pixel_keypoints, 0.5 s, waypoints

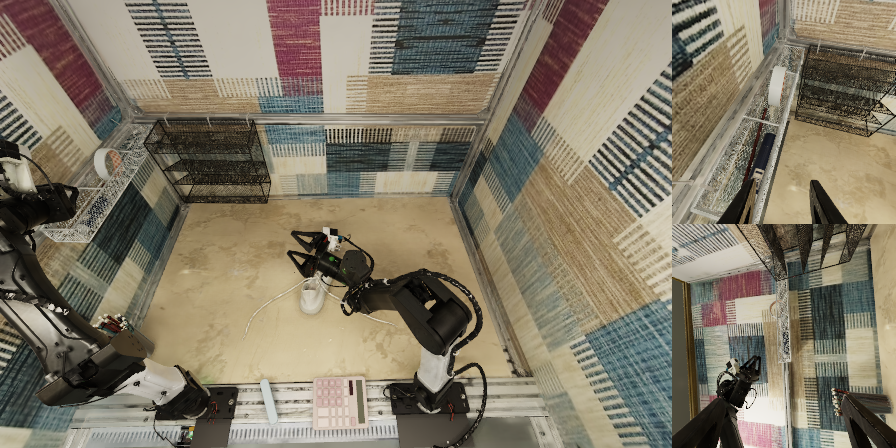R -116 58 780, -88 -46 13, -24 66 71, 85. L -561 -61 579, -23 -39 89, 97 -20 16, 40. Camera 884, -1 -63 -78

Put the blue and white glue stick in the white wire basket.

R496562500461514504456547497 L184487489244449490206461485
